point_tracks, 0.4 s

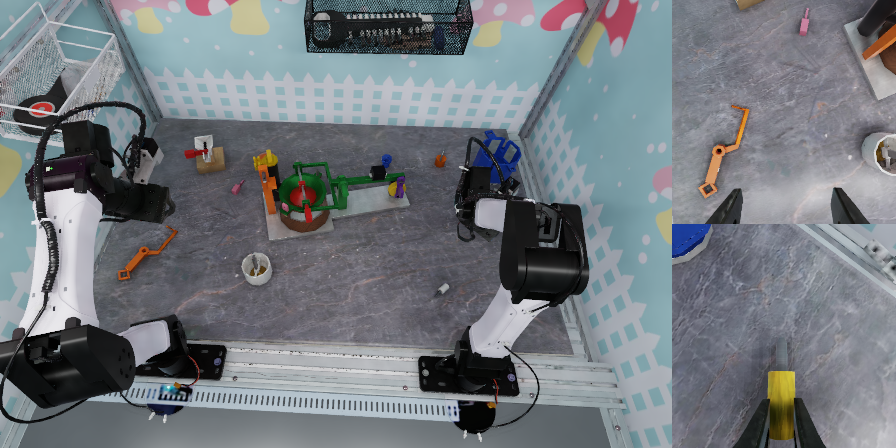R 384 -7 981, 52 8 85, 64 62 -45, 15. L -353 -36 762, 9 9 99, 98 16 -10, 53. Camera 845, 1 -56 -83
0: (477.8, 216.6, 0.879)
1: (481.8, 216.8, 0.989)
2: (493.1, 225.4, 0.973)
10: (117.6, 196.1, 0.643)
11: (174.4, 208.6, 0.758)
12: (139.9, 203.1, 0.765)

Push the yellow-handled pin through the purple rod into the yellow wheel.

0: (466.7, 232.5, 0.838)
1: (465.6, 227.5, 0.953)
2: (473.2, 231.4, 0.947)
10: (117.5, 196.1, 0.643)
11: (174.6, 208.6, 0.758)
12: (139.6, 203.0, 0.765)
